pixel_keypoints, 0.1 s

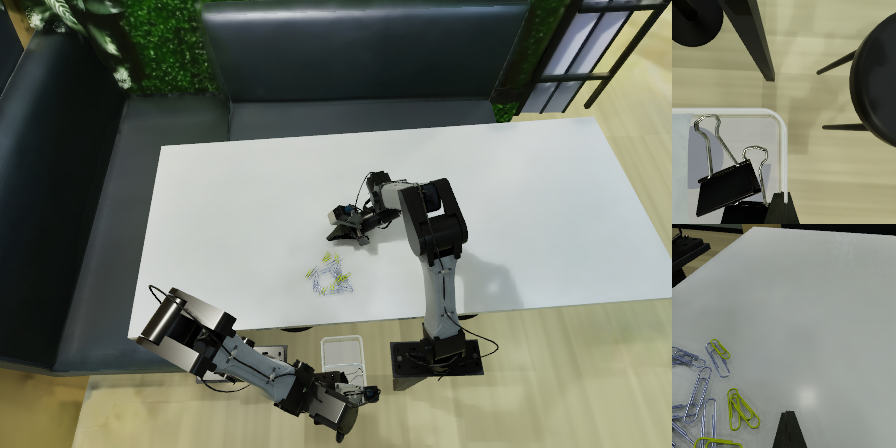R -13 36 1031, -87 43 24, -30 -85 44, 0. L 16 405 897, 42 38 82, 7 89 -45, 2. Camera 965, -2 -46 -89

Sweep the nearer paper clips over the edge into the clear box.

R535500511497534512495524512 L483745505508753505507742502
